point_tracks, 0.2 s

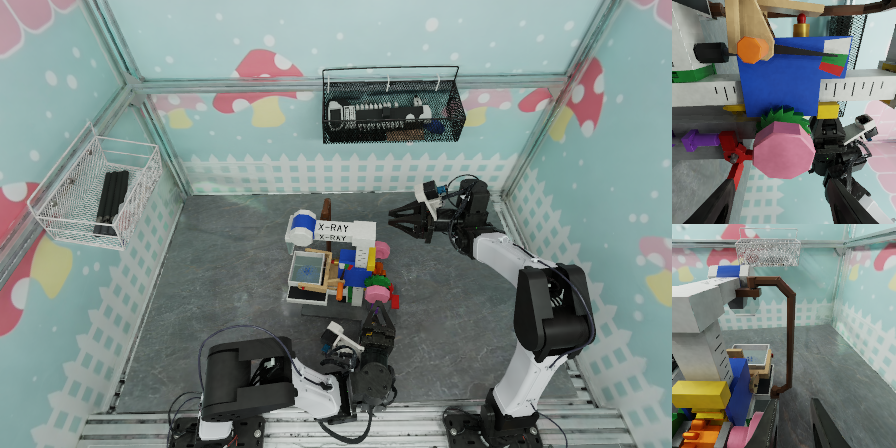R 141 -15 827, -99 -5 12, 11 -77 63, 25. L 91 202 767, 12 -76 63, 6 -63 -77, 70. Camera 892, 0 -63 -77
0: (444.6, 220.1, 0.813)
1: (393.8, 225.0, 0.813)
2: (393.9, 211.0, 0.841)
10: (373.4, 368.3, 0.691)
11: (379.4, 304.4, 0.732)
12: (373.3, 321.6, 0.802)

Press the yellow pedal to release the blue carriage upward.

0: (444.6, 220.2, 0.813)
1: (393.8, 224.9, 0.813)
2: (393.9, 211.2, 0.841)
10: (373.6, 368.1, 0.689)
11: (379.2, 304.0, 0.731)
12: (373.0, 321.5, 0.801)
